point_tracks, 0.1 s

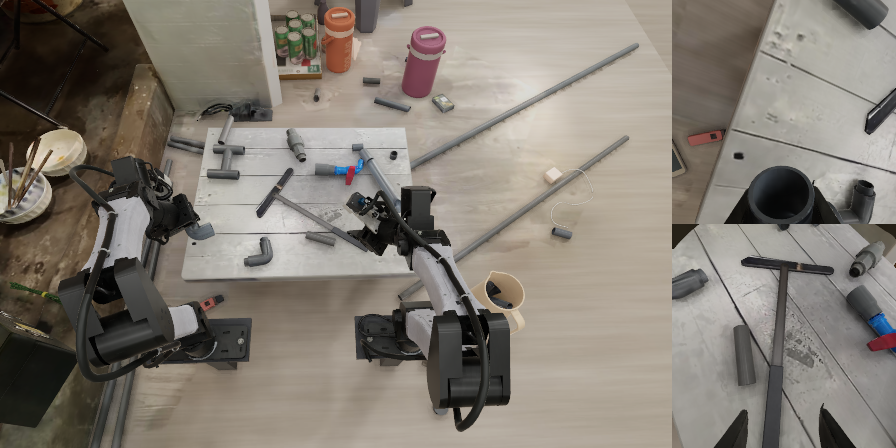R 48 2 902, -65 -14 75, 51 -81 29, 45. L -342 -6 902, 16 10 98, 89 -45 -10, 33. Camera 1177, 2 -47 -88
0: (396.2, 232.9, 0.812)
1: (349.8, 236.1, 0.893)
2: (363.5, 213.6, 0.911)
10: (157.8, 215.4, 0.784)
11: (198.9, 216.3, 0.900)
12: (179.6, 226.6, 0.905)

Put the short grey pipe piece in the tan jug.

0: (380.0, 233.7, 0.826)
1: (334.5, 238.8, 0.903)
2: (345.8, 214.5, 0.919)
10: (157.8, 215.5, 0.784)
11: (196.7, 217.5, 0.900)
12: (181.7, 225.4, 0.904)
